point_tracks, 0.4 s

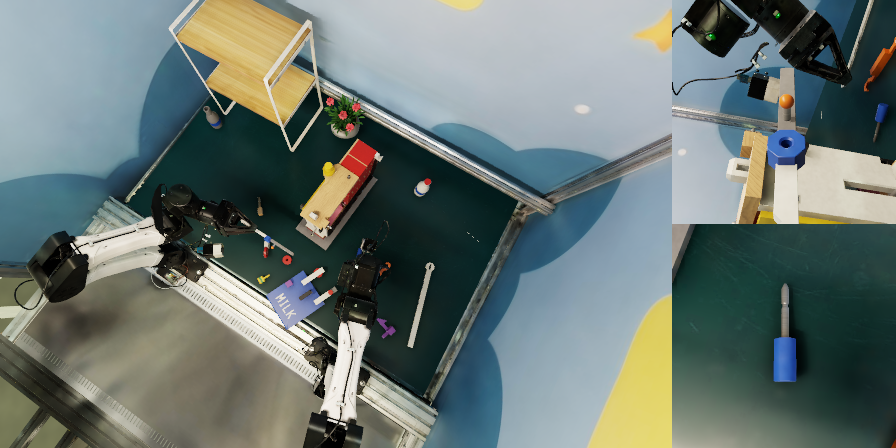R 67 123 910, 7 -30 95, 96 28 2, 33. L -229 11 837, 94 33 -2, -12 40 91, 10. Camera 1007, 1 -21 -98
0: (358.6, 285.6, 0.796)
1: (350.1, 263.1, 0.909)
2: (367.4, 268.1, 0.910)
10: (210.3, 213.6, 0.840)
11: (252.4, 230.1, 0.851)
12: (250.9, 225.8, 0.824)

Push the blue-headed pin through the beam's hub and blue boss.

0: (358.6, 285.6, 0.796)
1: (350.0, 263.0, 0.909)
2: (367.5, 268.1, 0.910)
10: (221.3, 200.2, 0.859)
11: (261.5, 216.0, 0.859)
12: (259.6, 214.5, 0.839)
